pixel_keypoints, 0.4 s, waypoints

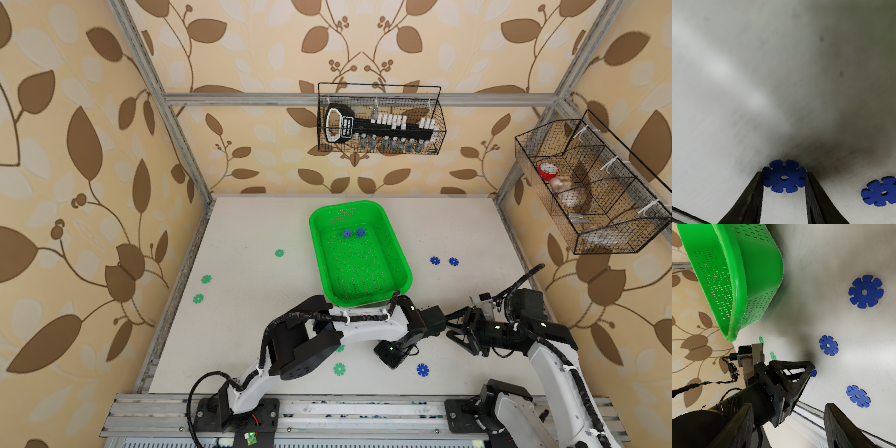R 280 260 765, -71 10 69, 49 78 39, 50. L 151 357 831, 0 64 77, 71 -55 45, 31. Camera 882, 0 -64 -77

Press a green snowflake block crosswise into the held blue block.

R662664501605639499616668503 L548671421556678432545694447
